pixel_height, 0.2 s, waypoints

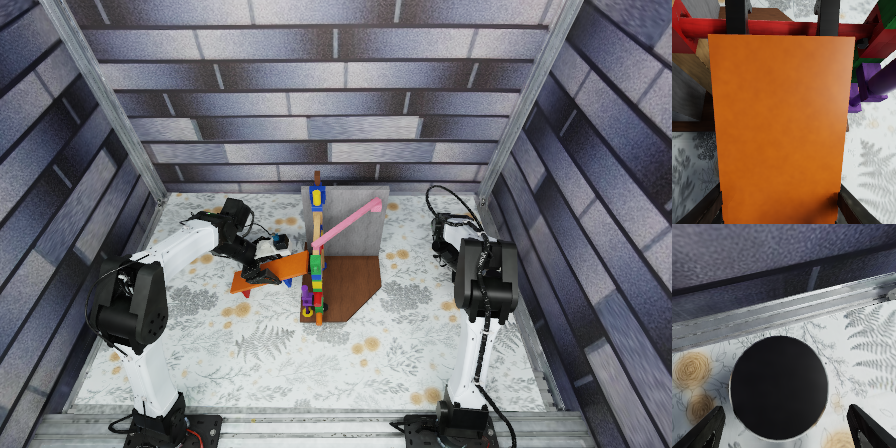R 403 826 480, 69 70 -19, -26 0 -97, 90. L -154 769 480, 66 75 -2, -1 -2 -100, 66. Camera 875, 0 77 64, 100 0 0

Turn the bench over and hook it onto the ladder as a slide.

R480281049500500500501 L280269105503500501460
